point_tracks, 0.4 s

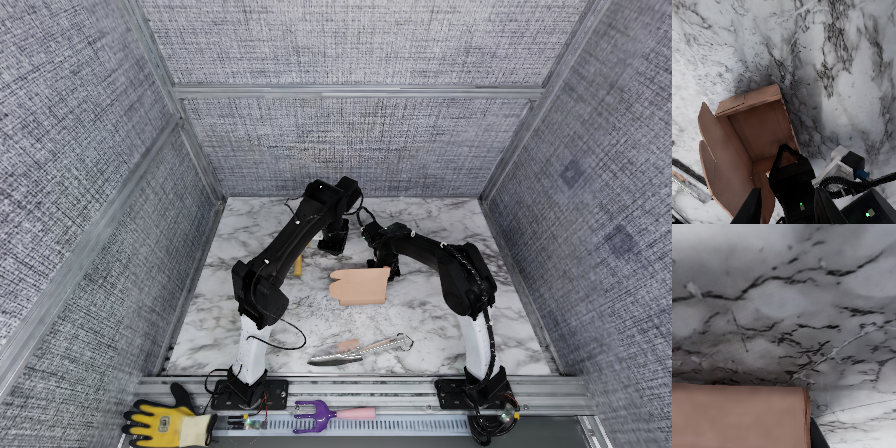R 148 199 958, -5 69 73, 100 -1 8, 22. L 1 70 810, 9 53 84, 23 -84 50, 31. Camera 881, 0 -64 -77
0: (385.3, 261.3, 0.871)
1: (373.1, 282.0, 0.957)
2: (385.1, 281.7, 0.960)
10: (332.2, 226.7, 0.709)
11: (338.3, 240.6, 0.823)
12: (334.3, 256.1, 0.798)

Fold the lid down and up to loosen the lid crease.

0: (384.8, 261.6, 0.874)
1: (373.1, 281.9, 0.960)
2: (385.2, 281.6, 0.963)
10: (333.7, 226.5, 0.783)
11: (342.1, 244.9, 0.886)
12: (339.6, 253.7, 0.868)
